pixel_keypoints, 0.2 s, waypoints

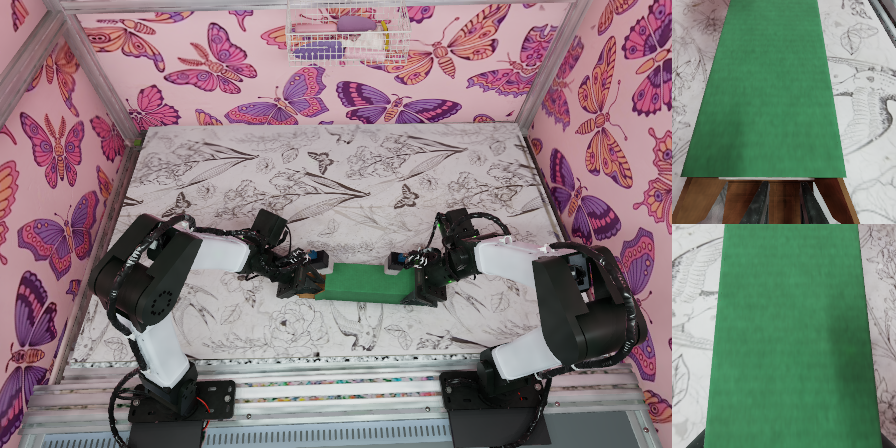R 155 140 919, -59 39 71, 7 -85 53, 67. L -37 139 926, 77 41 49, -8 82 -56, 20. Camera 877, 0 -54 -84

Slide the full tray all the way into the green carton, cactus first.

R610569502569618504569569500 L445558501489595507490575501
